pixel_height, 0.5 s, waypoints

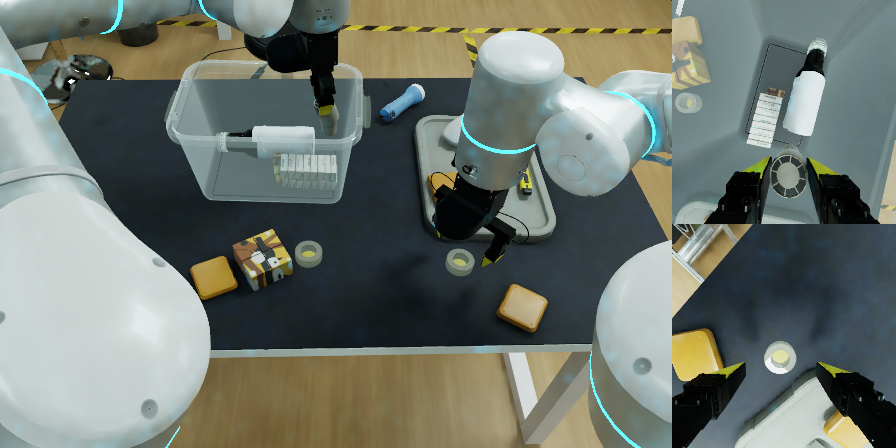R 224 744 584, 0 100 0, -72 0 69, 81. L -17 645 840, 1 100 9, -23 -8 97, 39. Camera 795, 1 76 65, 100 -1 0

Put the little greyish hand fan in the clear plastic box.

R464248051500500500501 L324118118500500500461
